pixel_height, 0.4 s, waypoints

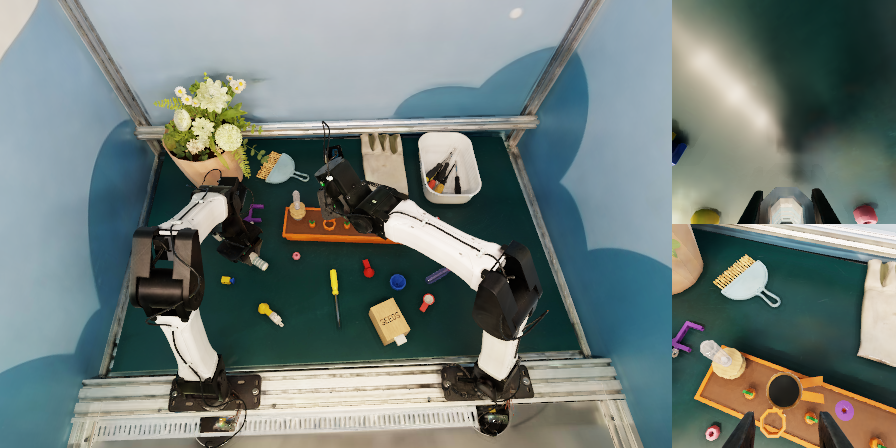R 2 724 494, -23 69 68, 95 2 30, 41. L -218 895 405, 18 98 -11, 54 0 84, 28. Camera 935, 1 87 49, 100 -1 0

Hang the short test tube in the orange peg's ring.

R335194211500500500501 L250256056501500500472
